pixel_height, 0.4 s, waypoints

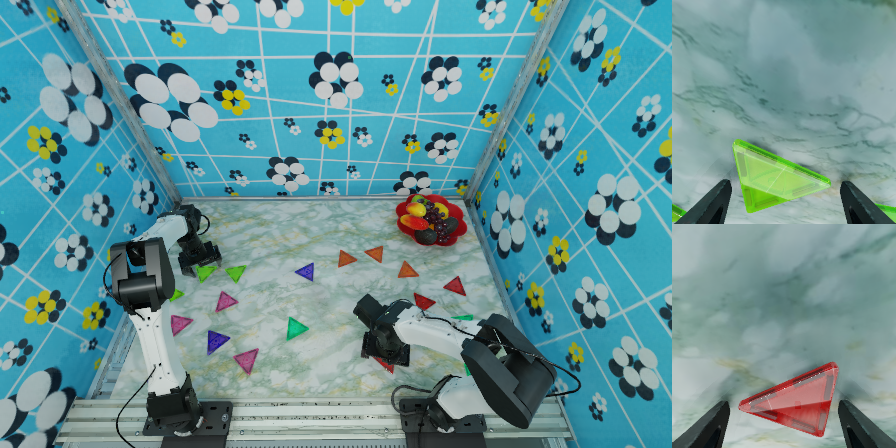R 128 884 256, 0 100 -2, 98 -1 -20, 77. L -431 882 533, 0 100 -2, 88 1 48, 77. Camera 898, 0 77 64, 100 0 0

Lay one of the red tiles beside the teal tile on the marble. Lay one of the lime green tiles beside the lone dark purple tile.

R383357014500500500497 L207270014500501500497
